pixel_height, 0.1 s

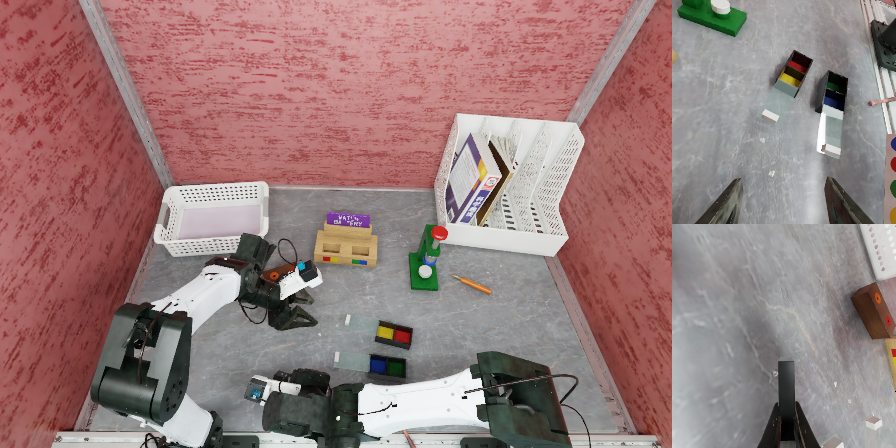R -67 806 249, -39 71 59, 26 -52 81, 10. L -40 773 393, 79 61 -2, 16 -23 -96, 59. Camera 884, 2 77 64, 100 -2 0

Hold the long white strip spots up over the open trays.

R298365120529485514490 L311310117501501497501
